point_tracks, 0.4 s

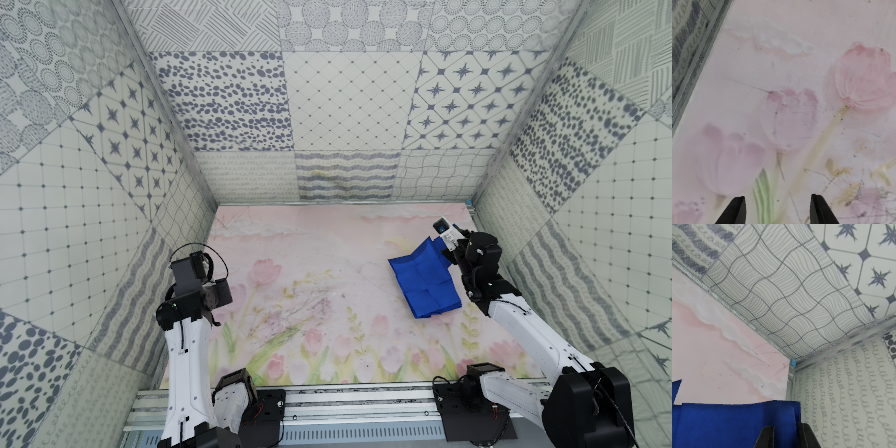R 359 22 817, 10 -56 82, 67 -58 -47, 11. L -334 190 751, -23 12 97, 93 -28 25, 35. Camera 890, 1 -64 -77
0: (467.8, 257.7, 0.718)
1: (451.2, 234.3, 0.824)
2: (460.4, 228.4, 0.809)
10: (204.3, 299.3, 0.635)
11: (225.2, 289.3, 0.758)
12: (204.3, 296.3, 0.744)

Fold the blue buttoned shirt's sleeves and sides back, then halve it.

0: (502.3, 224.1, 0.616)
1: (500.9, 188.8, 0.687)
2: (508.0, 184.7, 0.670)
10: (204.4, 299.2, 0.635)
11: (225.1, 289.3, 0.758)
12: (204.4, 296.2, 0.744)
